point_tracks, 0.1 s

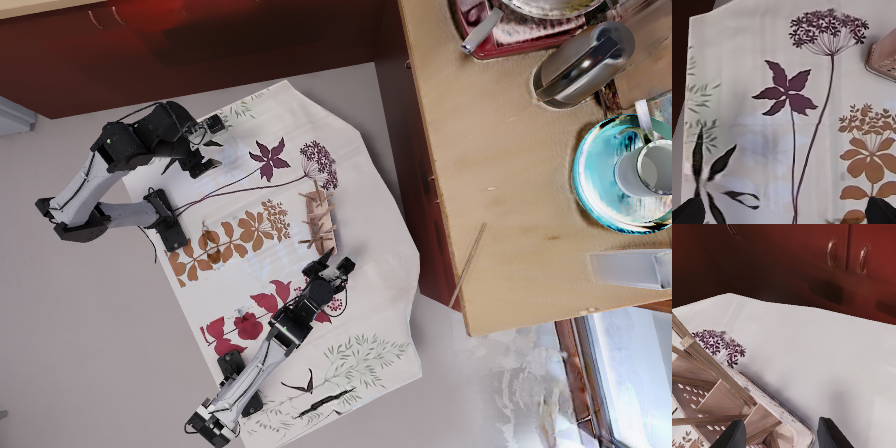R 4 84 1040, 43 -66 62, 73 65 19, 42. L -314 -190 992, 41 -13 90, 44 89 -7, 92. Camera 1285, 0 -7 -100
0: (316.3, 291.3, 0.966)
1: (328.7, 248.5, 1.034)
2: (346.1, 263.8, 1.046)
10: (171.7, 145.1, 0.884)
11: (218.9, 167.3, 0.988)
12: (200.0, 127.6, 0.996)

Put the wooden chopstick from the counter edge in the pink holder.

0: (325.2, 301.7, 0.955)
1: (341.9, 253.5, 0.990)
2: (359.0, 270.5, 1.017)
10: (171.7, 145.1, 0.884)
11: (218.9, 167.4, 0.988)
12: (199.9, 127.6, 0.996)
